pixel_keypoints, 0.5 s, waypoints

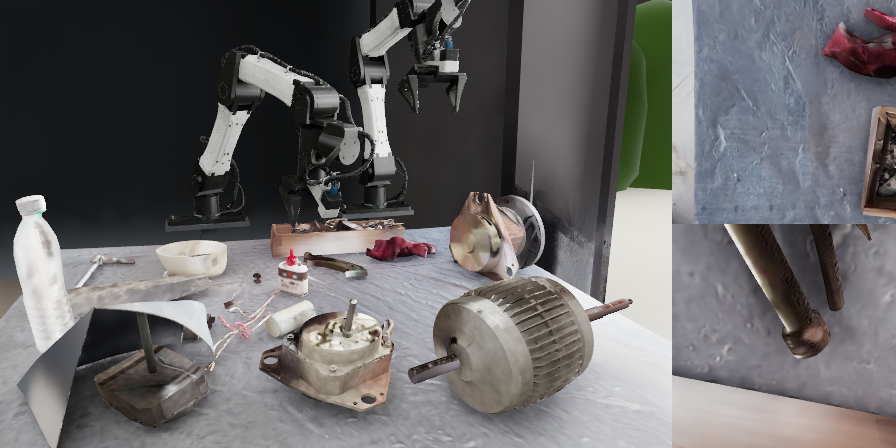R -57 -9 1128, -8 94 34, -89 9 -45, 64. L 223 -261 1218, 11 98 -18, -96 6 -26, 94. Camera 369, 0 -97 -26

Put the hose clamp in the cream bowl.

R465379562485460542445462561 L591253500
